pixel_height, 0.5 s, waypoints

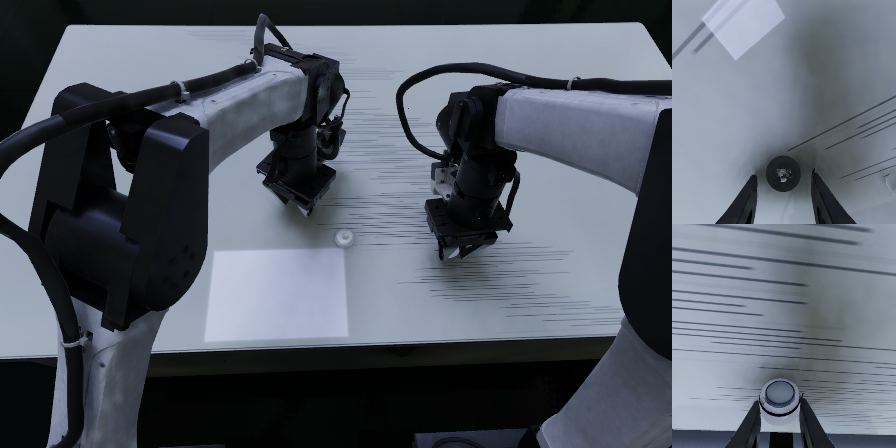R 190 531 237, 3 98 -21, 99 0 14, 26. L -49 544 326, -3 100 -6, 84 -1 -54, 38. Camera 561, 2 88 47, 100 -3 0

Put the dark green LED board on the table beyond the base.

R452250028486500498474 L231198102524459443499
